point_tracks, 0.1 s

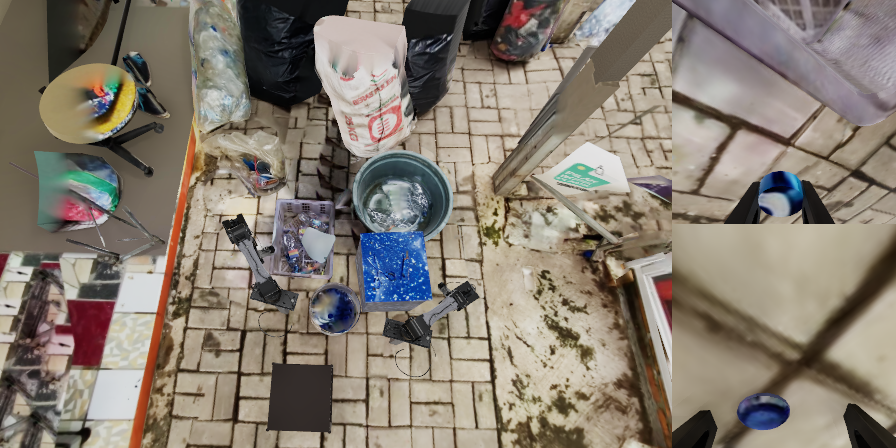R 644 448 2177, 3 34 94, 84 -52 16, 91. L -423 220 2059, 1 53 85, 55 70 -45, 30. Camera 1748, 0 -36 -93
0: (454.7, 299.5, 2.064)
1: (441.4, 308.1, 2.168)
2: (456.9, 297.4, 2.186)
10: (253.1, 254.6, 1.957)
11: (259.6, 268.4, 2.047)
12: (255.4, 261.5, 2.070)

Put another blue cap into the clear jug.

0: (454.6, 299.4, 2.065)
1: (441.4, 307.8, 2.169)
2: (457.0, 297.1, 2.186)
10: (257.3, 252.2, 1.945)
11: (262.0, 265.3, 2.040)
12: (258.3, 258.7, 2.058)
